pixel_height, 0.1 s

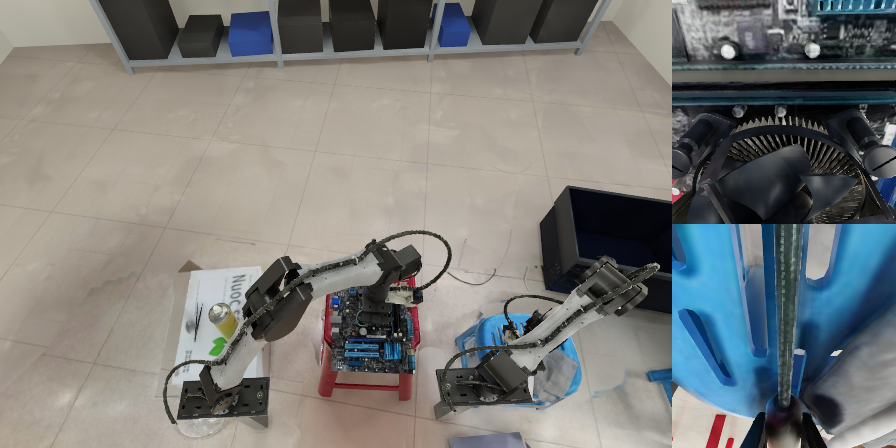R 491 1133 237, 0 96 -27, 100 0 -1, 22. L 80 925 367, -1 100 0, -5 0 -100, 92. Camera 1423, -2 83 56, 100 2 0

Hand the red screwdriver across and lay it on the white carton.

R515374296500500500493 L375305507499500498501
